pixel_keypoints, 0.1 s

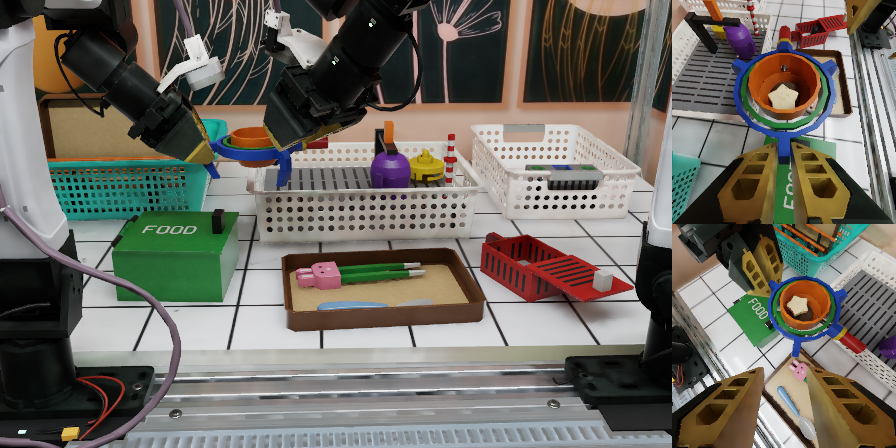R -47 -98 801, -51 55 66, 64 -26 72, 40. L -163 -89 876, 70 61 36, 16 37 -92, 9. Camera 403, 0 -93 -37

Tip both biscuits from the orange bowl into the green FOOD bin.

R510284491443386515482374502 L292296500370397505370391495
